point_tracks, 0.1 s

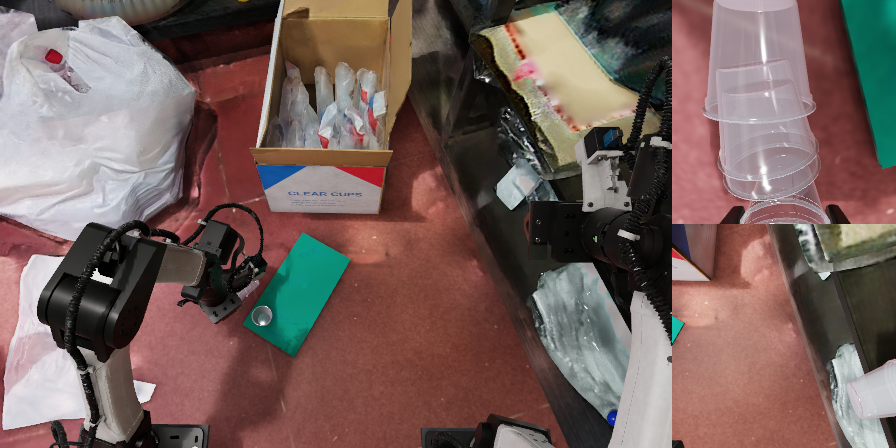R 292 0 639, 1 -12 99, 100 -1 -1, 94. L -231 164 1035, 0 40 92, 63 71 -31, 37. Camera 1055, 0 -39 -92
0: (620.1, 237.6, 0.520)
1: (522.8, 224.2, 0.640)
2: (614.0, 223.5, 0.639)
10: (209.1, 287.5, 0.925)
11: (230.3, 315.2, 1.026)
12: (214.7, 293.8, 1.044)

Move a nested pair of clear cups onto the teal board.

0: (620.0, 237.7, 0.520)
1: (522.7, 224.3, 0.640)
2: (613.9, 223.5, 0.638)
10: (205.3, 283.1, 0.898)
11: (225.1, 312.8, 0.998)
12: (213.4, 289.8, 1.017)
